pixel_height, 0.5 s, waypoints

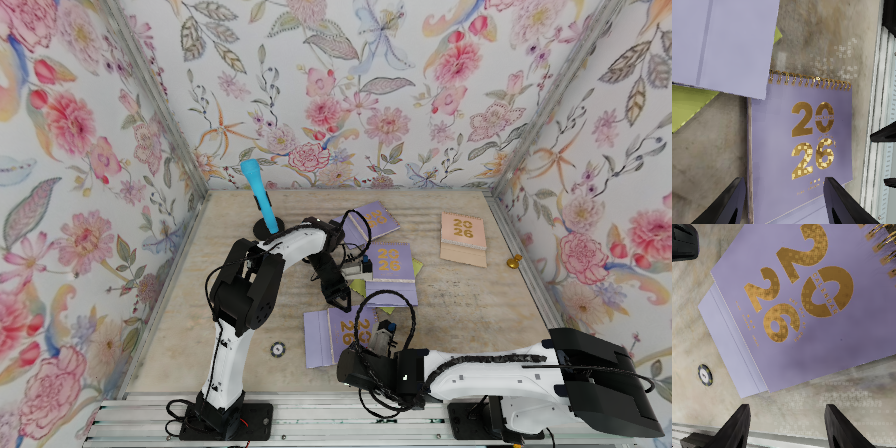R 42 743 179, -36 84 40, 78 51 -37, 52. L 28 741 329, 44 79 -43, 11 -53 -84, 54. Camera 798, 0 77 64, 100 0 0

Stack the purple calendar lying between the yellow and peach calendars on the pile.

R351362032498497500499 L347308029500498501499
